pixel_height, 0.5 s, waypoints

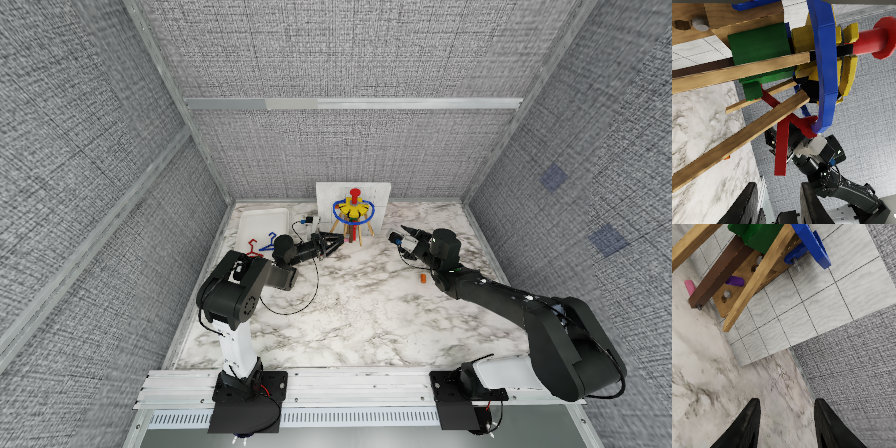R 223 613 473, -41 30 86, 42 -78 47, 40. L 15 603 437, 94 -10 34, -1 -97 -24, 32. Camera 796, 0 77 64, 100 0 0

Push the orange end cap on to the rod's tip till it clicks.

R416260105425571526501 L340241192500501500501
